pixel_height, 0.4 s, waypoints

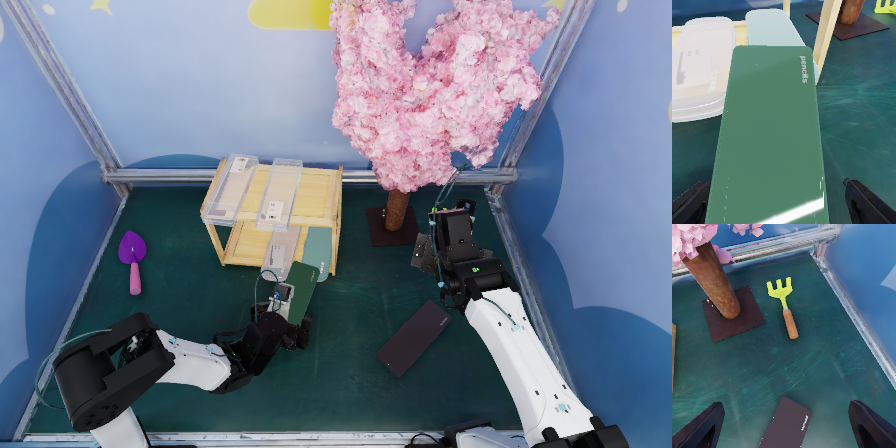R 237 653 452, 26 68 68, 94 -2 -33, 91. L -99 849 419, 31 48 82, 94 -3 -33, 92. Camera 890, 1 78 63, 100 -1 0

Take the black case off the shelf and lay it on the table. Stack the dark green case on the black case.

R450249243504500501501 L290312039501501501501
